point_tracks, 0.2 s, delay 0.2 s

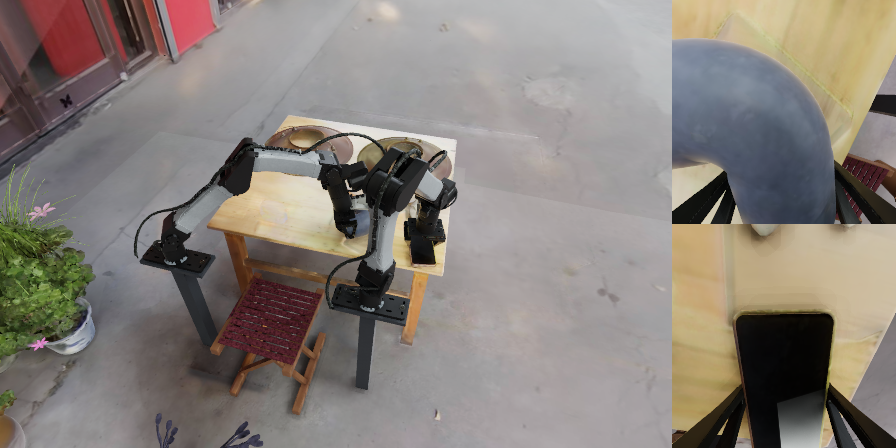R 267 60 1265, 3 59 80, 100 3 -5, 77. L 45 9 1285, 26 71 65, 5 67 -74, 78. Camera 1408, -1 -73 -69
0: (427.3, 220.1, 1.168)
1: (405.6, 242.7, 1.267)
2: (437.1, 243.7, 1.262)
10: (340.6, 198.4, 1.207)
11: (351.5, 237.4, 1.249)
12: (349.2, 216.6, 1.322)

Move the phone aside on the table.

0: (428.0, 216.9, 1.156)
1: (403.6, 239.8, 1.256)
2: (440.4, 241.0, 1.250)
10: (339.6, 193.9, 1.194)
11: (351.0, 234.7, 1.233)
12: (348.0, 210.4, 1.316)
